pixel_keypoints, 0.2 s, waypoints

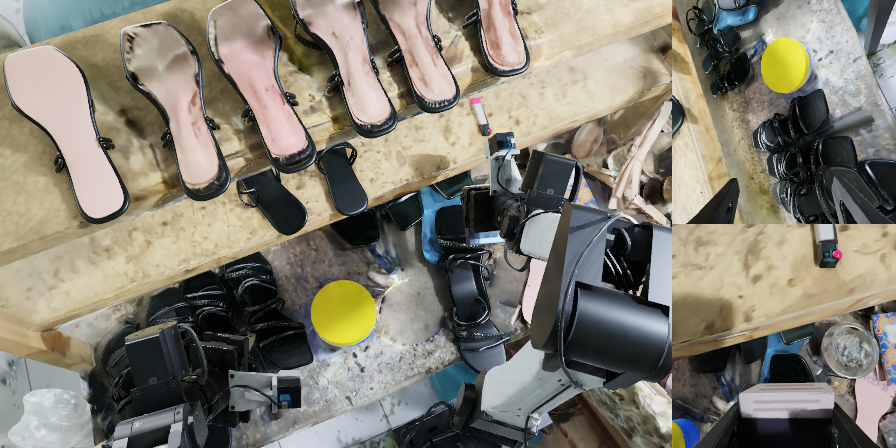R 246 -46 892, -13 -27 95, 99 -10 11, 61. L -124 194 750, 33 -11 94, -1 99 12, 69. Camera 1056, 0 -38 -92

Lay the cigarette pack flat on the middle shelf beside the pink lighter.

R668470494613434487656425487 L365757500413751500412657500
